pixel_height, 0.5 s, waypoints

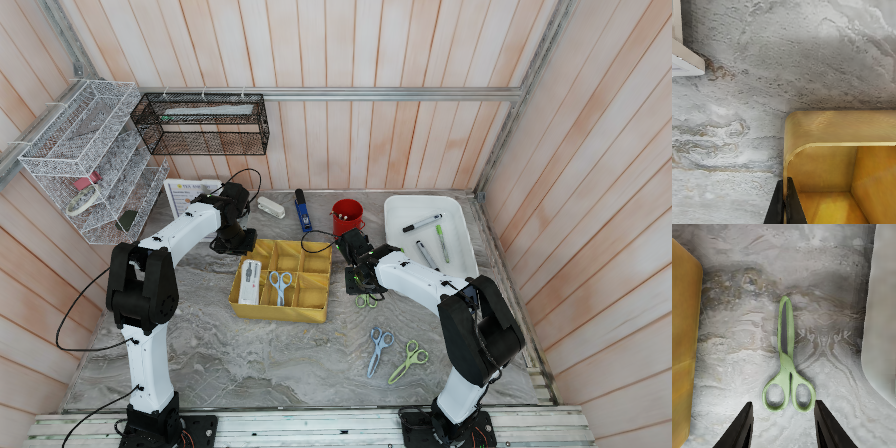R 74 805 455, 2 93 37, 100 -4 4, 44. L -266 804 559, 3 98 19, 100 -1 -8, 3. Camera 878, 0 77 64, 100 0 0

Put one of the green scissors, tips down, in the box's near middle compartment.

R366282070505498504501 L244254069498501502497
